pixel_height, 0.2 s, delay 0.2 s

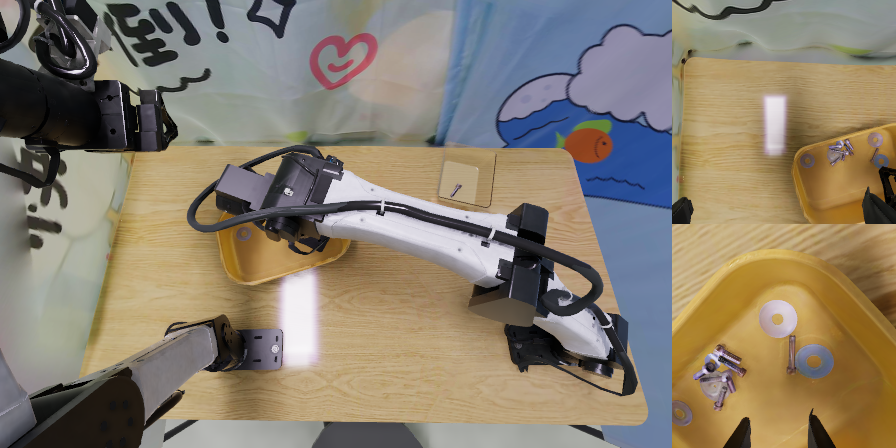R -67 538 184, -5 96 26, 89 16 -43, 30. L -261 321 234, -1 89 45, 100 0 2, 92. Camera 619, -2 95 32, 100 2 0

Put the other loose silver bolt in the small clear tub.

R314231023488503498501 L132131298
